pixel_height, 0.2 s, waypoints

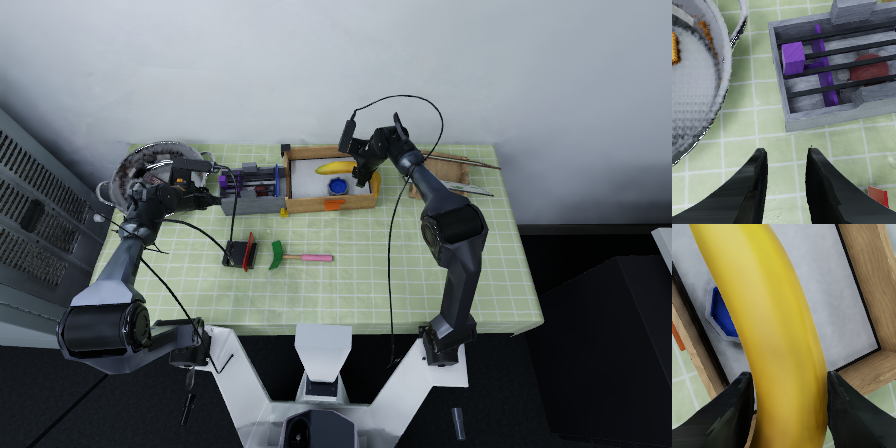R 78 792 587, -23 92 32, 29 -25 92, 36. L -319 755 468, 7 83 56, 99 0 -12, 20. Camera 938, 2 89 46, 100 -2 0

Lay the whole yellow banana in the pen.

R354161138499500500493 L203196183500500500501
